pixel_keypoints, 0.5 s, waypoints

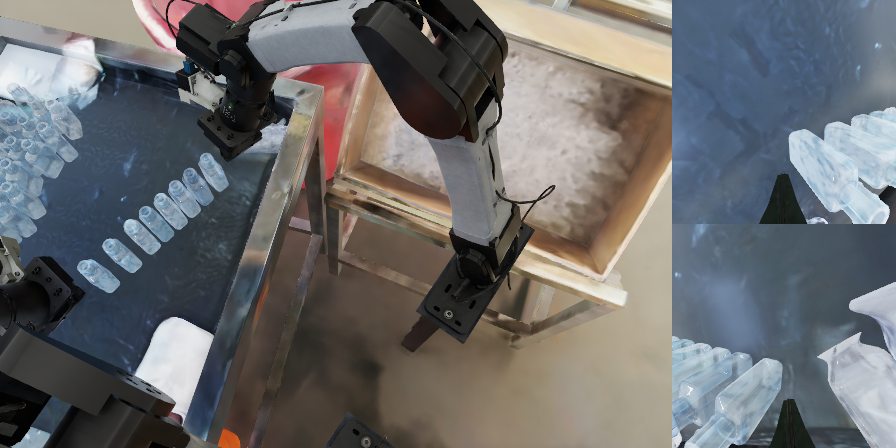R -169 -109 782, -36 49 79, 58 -55 61, 0. L -362 96 699, 14 -2 99, 67 -74 -11, 0. Camera 732, 0 -37 -93

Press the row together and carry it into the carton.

R404318495384401495393393495 L173608509244579508236595508
